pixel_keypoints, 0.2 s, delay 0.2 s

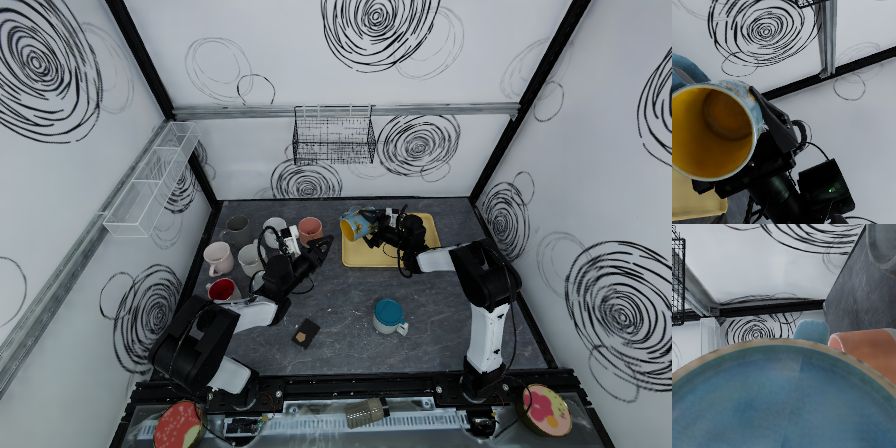R 87 -8 928, -81 -41 43, 1 72 70, 85. L -23 52 799, 66 -62 43, 21 -40 -89, 44. Camera 875, 0 -65 -76

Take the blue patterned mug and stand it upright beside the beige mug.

R557515474528478483525499456 L467561495497511480493522493
